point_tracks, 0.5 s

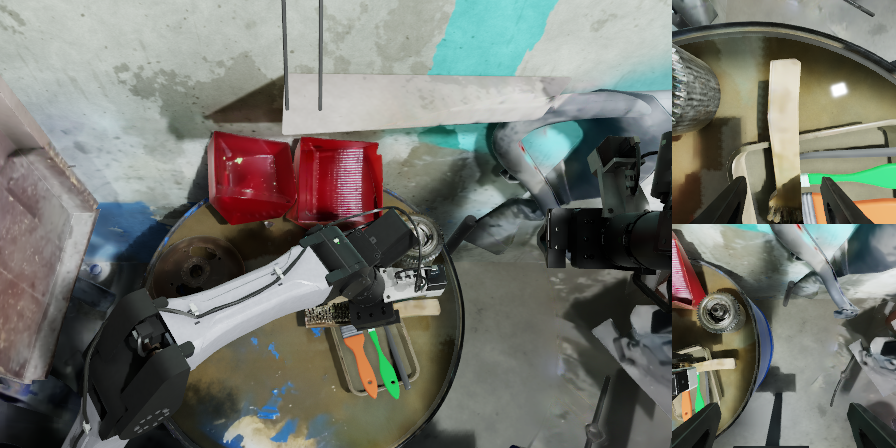R 308 19 632, -4 2 100, 100 2 4, 92. L 79 131 815, 37 39 84, 10 88 -46, 55. Camera 855, 3 -48 -88
0: (642.6, 240.4, 0.512)
1: (537.1, 238.3, 0.630)
2: (624.2, 239.9, 0.635)
10: (360.6, 282.6, 0.714)
11: (388.2, 327.0, 0.798)
12: (381.7, 283.0, 0.832)

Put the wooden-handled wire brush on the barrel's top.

10: (362.4, 285.8, 0.730)
11: (387.4, 330.3, 0.814)
12: (380.7, 287.7, 0.849)
